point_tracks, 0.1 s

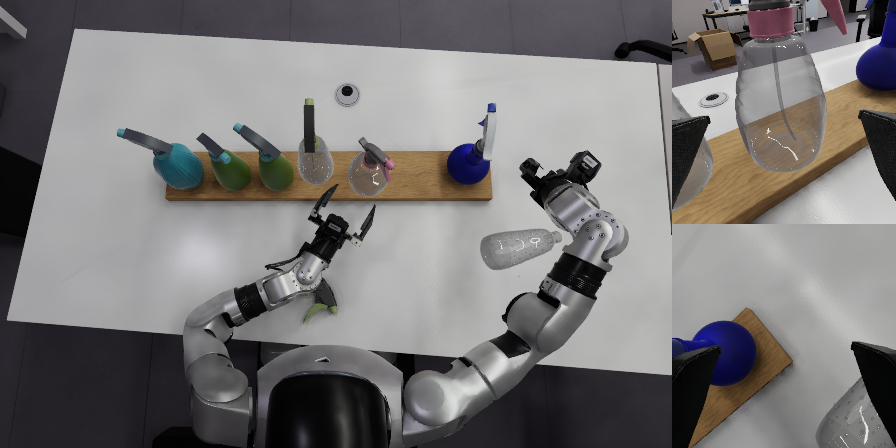R 366 -82 711, 21 -37 90, 75 65 9, 72. L 34 -48 773, 51 -83 24, 86 52 -4, 77. Camera 859, -2 -20 -98
0: (562.3, 198.9, 0.603)
1: (523.8, 160.4, 0.707)
2: (560.3, 194.7, 0.715)
10: (321.5, 251.7, 0.744)
11: (375.4, 212.3, 0.771)
12: (332.1, 186.4, 0.775)

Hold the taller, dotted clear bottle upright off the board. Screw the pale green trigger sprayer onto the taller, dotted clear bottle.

0: (567.2, 206.3, 0.612)
1: (530.2, 169.0, 0.719)
2: (562.4, 207.2, 0.727)
10: (316.2, 250.4, 0.739)
11: (372.7, 215.9, 0.772)
12: (331.5, 186.6, 0.776)
